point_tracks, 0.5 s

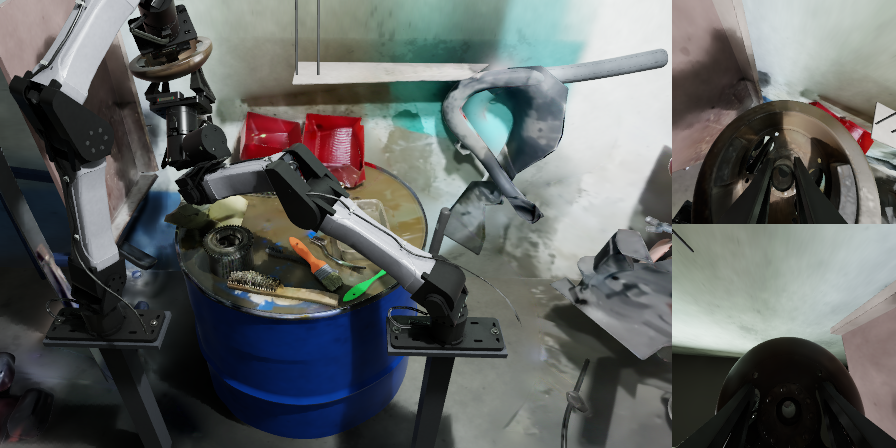R -303 -303 1030, -7 -99 15, -98 10 19, 68. L -315 -325 999, -18 14 97, 90 -38 22, 24. Camera 790, 0 -77 -64
0: (181.6, 127.5, 1.012)
1: (201.1, 65.0, 1.021)
2: (159.7, 71.8, 1.038)
10: (160.4, 18.9, 0.883)
11: (180.6, 48.3, 1.004)
12: (158.0, 55.4, 0.995)

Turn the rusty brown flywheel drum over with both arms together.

0: (216.0, 151.1, 1.007)
1: (218.9, 87.9, 1.029)
2: (186.9, 110.3, 1.064)
10: (160.4, 16.2, 0.881)
11: (173.6, 45.6, 1.000)
12: (163.3, 48.8, 0.996)
